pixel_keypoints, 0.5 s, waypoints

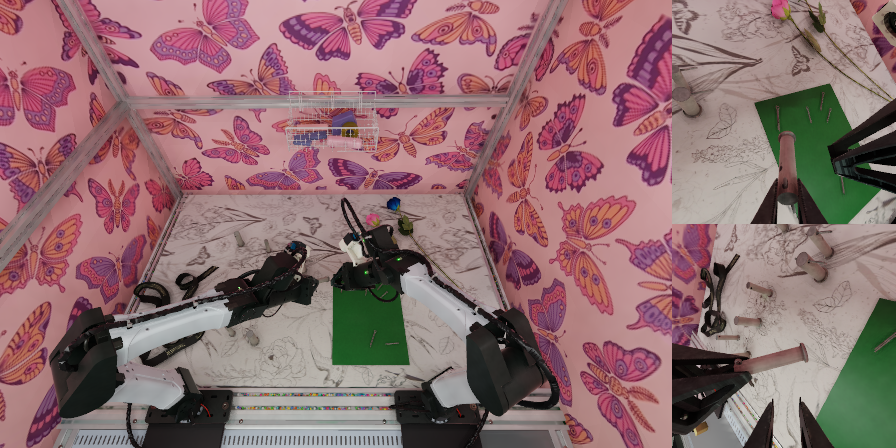R 2 155 810, -70 31 64, 70 14 70, 18. L -59 156 809, 54 0 84, 84 6 -54, 13. Camera 882, -1 -63 -78

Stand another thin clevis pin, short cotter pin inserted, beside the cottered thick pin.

R542592497512612522526617507 L448580504477581516471584503
